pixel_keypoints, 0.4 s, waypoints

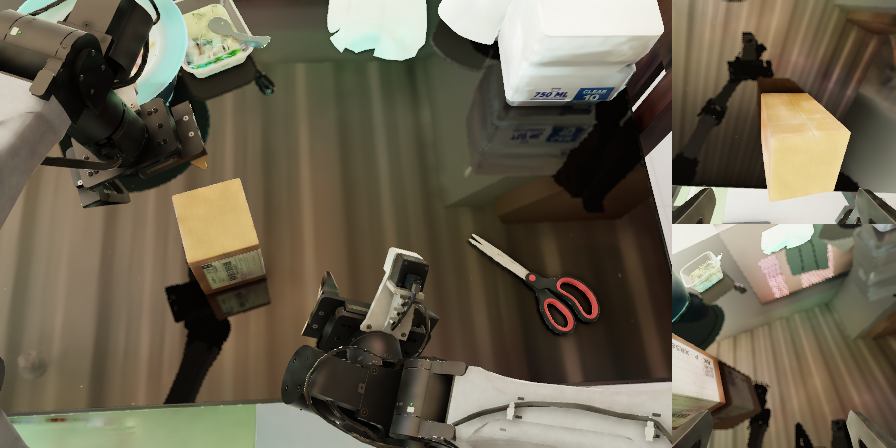R 34 80 768, -7 -59 81, 93 25 26, 91. L -197 -54 728, 17 32 93, 92 -40 -3, 92. Camera 858, 4 -39 -92

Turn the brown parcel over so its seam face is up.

R562714491506583498594623495 L291355518386403511299466510
